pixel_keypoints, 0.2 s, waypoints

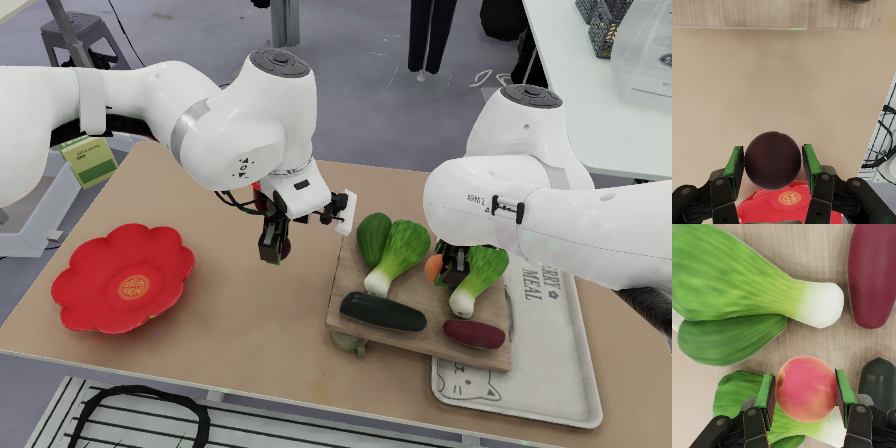R 181 76 754, -11 64 76, -17 74 -65, 49. L -99 37 753, -11 64 76, -16 74 -65, 51. Camera 744, 0 -66 -75

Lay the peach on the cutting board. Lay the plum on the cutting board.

R623519537601571516601592551 L442461498439543516443522481
